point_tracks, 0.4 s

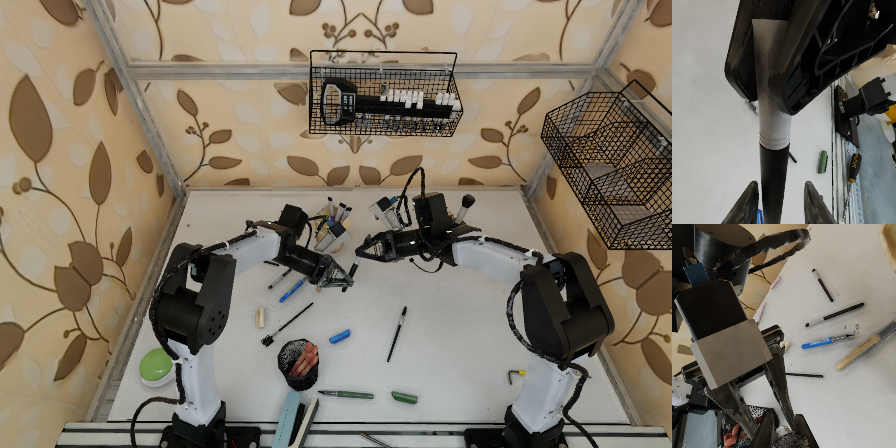R 59 65 845, -92 19 33, 35 9 93, 13. L 26 131 844, 89 42 18, 15 8 -98, 30. Camera 857, -1 -66 -75
0: (412.8, 242.8, 0.806)
1: (359.4, 251.9, 0.830)
2: (363.5, 252.1, 0.861)
10: (300.5, 259.4, 0.823)
11: (349.4, 283.0, 0.820)
12: (345.5, 278.0, 0.869)

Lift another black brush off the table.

0: (432.9, 236.8, 0.786)
1: (382.9, 242.9, 0.852)
2: (387.3, 243.7, 0.867)
10: (276.5, 246.4, 0.827)
11: (324.1, 268.4, 0.853)
12: (313.7, 271.0, 0.894)
